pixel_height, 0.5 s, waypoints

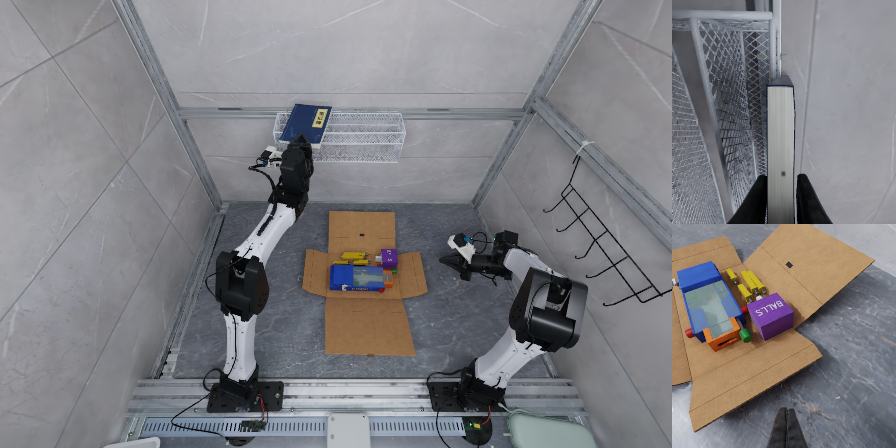R 364 775 487, -75 51 42, 51 3 86, 0. L -100 479 732, -1 -14 99, -2 -99 -14, 21. Camera 889, 1 77 64, 100 -1 0

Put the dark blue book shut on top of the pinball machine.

R443260114500500500500 L301137431500500500479
